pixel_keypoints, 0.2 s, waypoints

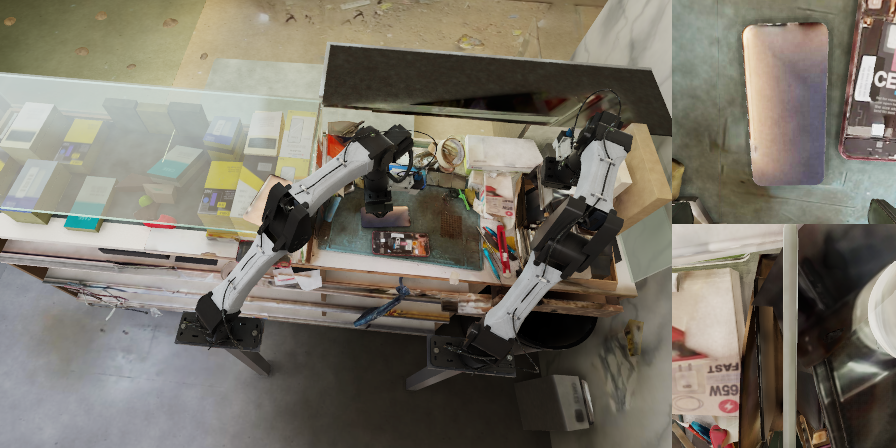R 557 -104 1011, 3 25 97, 98 18 -7, 3. L 115 -64 1033, 16 44 88, 2 89 -45, 89. Camera 982, 2 -46 -89

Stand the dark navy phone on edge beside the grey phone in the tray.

R736416501707442500713443501 L541434518545493519542447514
